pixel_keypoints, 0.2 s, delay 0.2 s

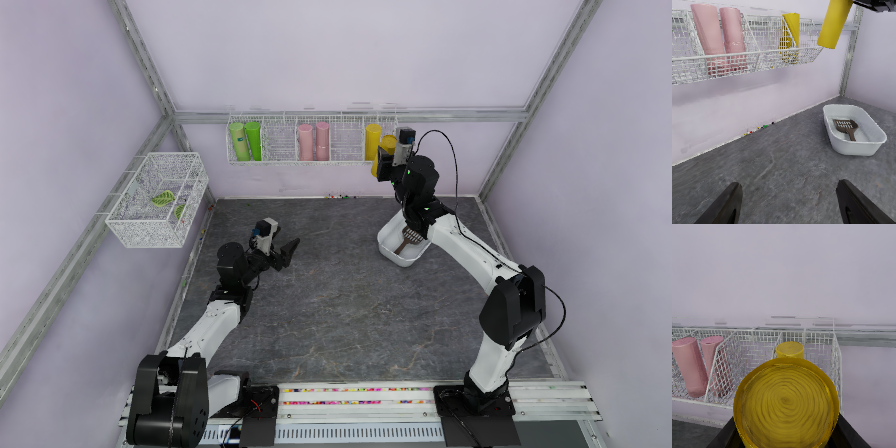R 142 -205 788, -21 -80 56, 98 -13 17, 43. L -138 32 809, 59 -58 57, 81 46 -37, 67. Camera 896, 0 -63 -78

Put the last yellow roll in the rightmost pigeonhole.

R563424498552379511559378498 L418562505461530509438510509
